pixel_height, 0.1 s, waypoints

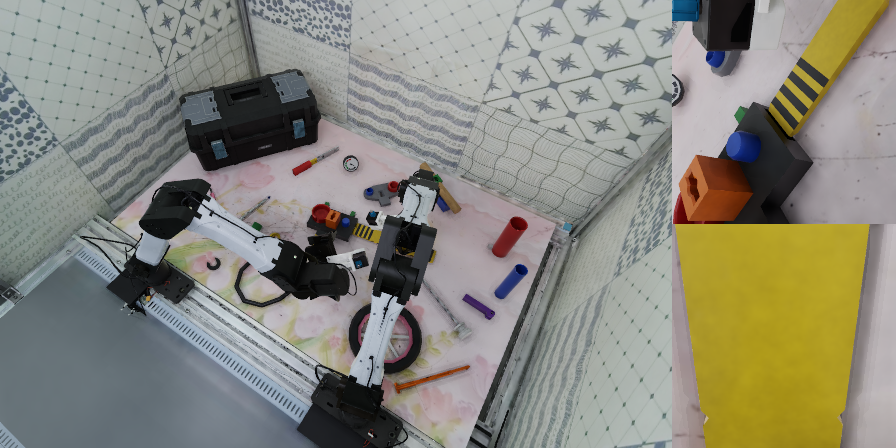R 190 948 549, 0 100 1, 40 -1 92, 40. L 4 878 490, 45 49 75, 30 71 -64, 91. Camera 964, 0 84 55, 100 0 0

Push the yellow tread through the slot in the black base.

R400243016500500502460 L338251087499499500500
